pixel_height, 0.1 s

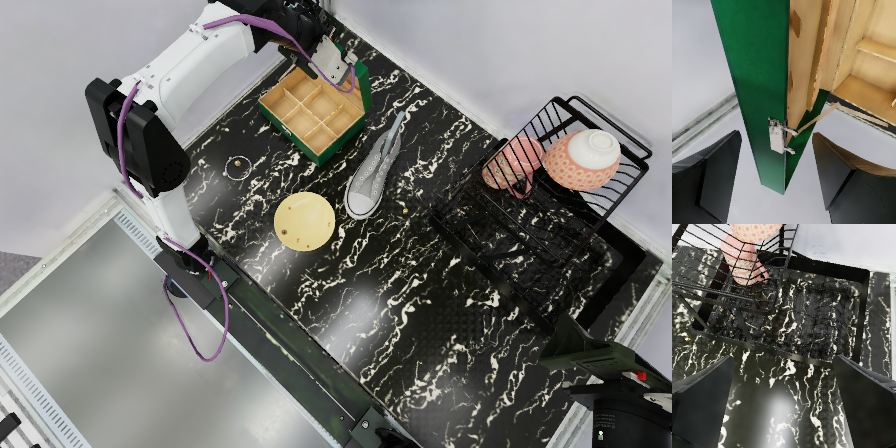R 332 417 -48, 47 34 81, 86 2 -51, 84. L -49 546 548, 45 76 47, -54 65 -54, 59. Camera 763, 0 97 24, 100 0 0

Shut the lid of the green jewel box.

R601340346500500500500 L318035213502499498501
